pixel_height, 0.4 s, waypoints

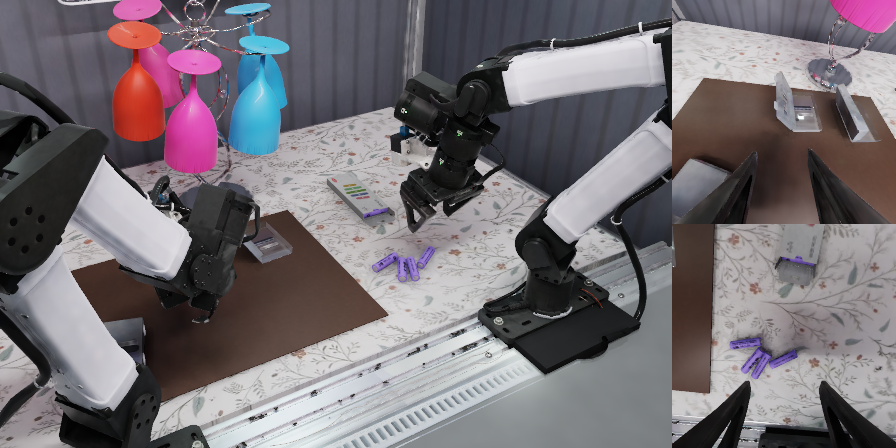R 146 536 866, -17 95 27, 80 -3 60, 69. L -217 548 746, -39 51 76, 85 -12 52, 51. Camera 621, 0 54 84, 100 0 0

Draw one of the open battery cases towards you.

R432229088483495491497 L179264080502497501499
